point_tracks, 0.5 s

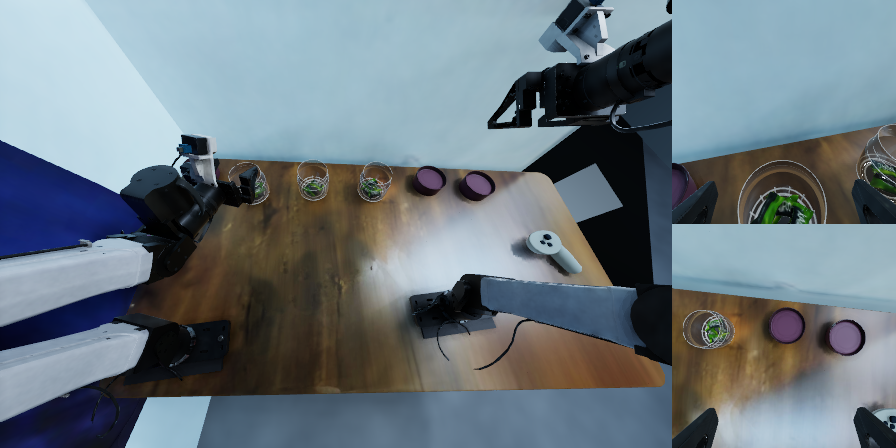R 314 -175 342, -10 -5 99, 99 -7 10, 95. L -238 -132 474, 20 -74 64, 97 22 -4, 95. Camera 520, 6 -43 -90
0: (631.1, 70.9, 0.223)
1: (490.2, 121.9, 0.337)
2: (551.3, 120.3, 0.348)
10: (202.9, 202.1, 0.398)
11: (257.9, 172.9, 0.472)
12: (211.6, 162.6, 0.477)

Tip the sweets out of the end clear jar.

10: (222.1, 209.9, 0.465)
11: (267.1, 182.5, 0.538)
12: (226.1, 173.4, 0.542)
